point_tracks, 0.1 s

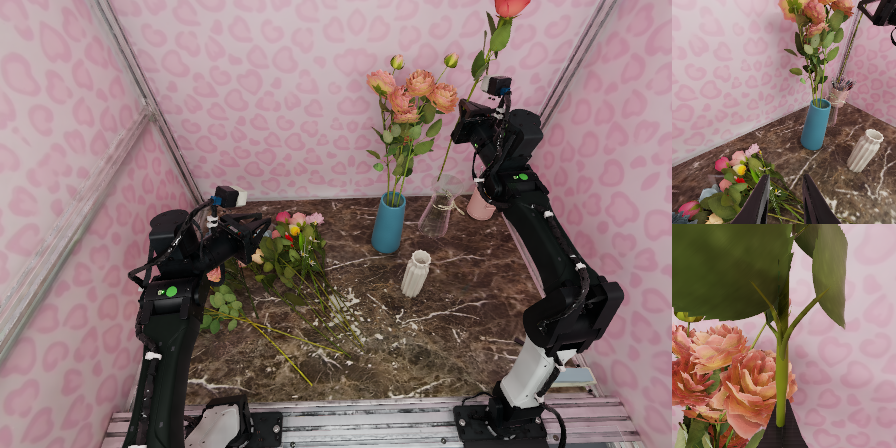R 292 -273 713, -22 -84 50, 98 -17 14, 0. L -155 -7 647, 59 -48 65, 80 44 -41, 25. Camera 876, -1 -63 -77
0: (487.5, 142.0, 0.654)
1: (459.4, 105.3, 0.712)
2: (467.4, 104.3, 0.715)
10: (212.4, 251.3, 0.568)
11: (269.3, 225.3, 0.637)
12: (253.9, 215.9, 0.656)

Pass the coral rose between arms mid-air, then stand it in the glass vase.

0: (491.6, 136.8, 0.673)
1: (469.4, 101.2, 0.735)
2: (477.6, 100.8, 0.736)
10: (197.4, 264.1, 0.573)
11: (255.3, 239.8, 0.648)
12: (240.5, 230.6, 0.666)
